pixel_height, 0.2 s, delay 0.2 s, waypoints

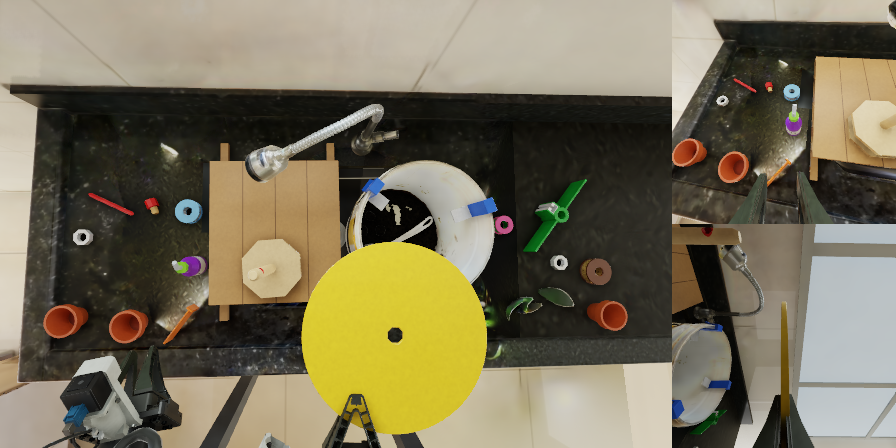R 45 362 -167, 5 0 100, -2 -100 0, 5. L -237 473 -147, -17 62 77, 98 6 17, 25. Camera 692, 6 99 8, 100 -6 0

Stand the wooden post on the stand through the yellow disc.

R298388326500501501495 L098377245482513492499
